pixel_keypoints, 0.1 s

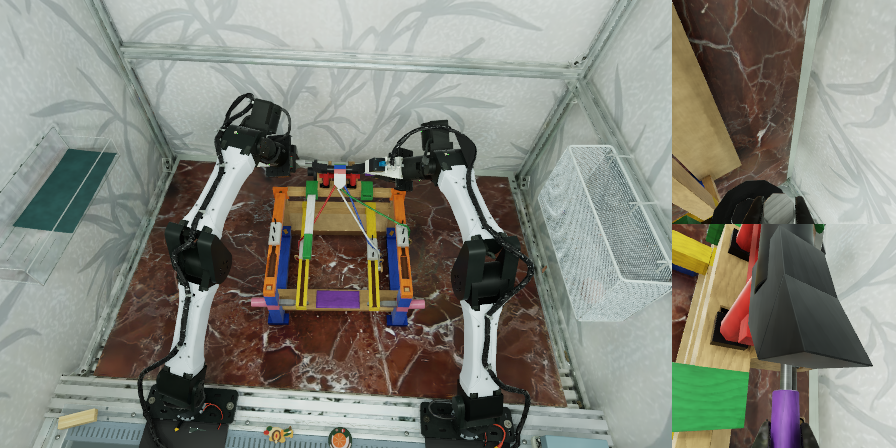R 104 -131 1009, -73 0 68, 1 -100 1, 15. L -105 -161 1028, 38 4 93, 1 -100 4, 16. Camera 967, 0 -57 -82

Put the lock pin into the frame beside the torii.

R580416500539431501539415501 L436395500460400500460417500
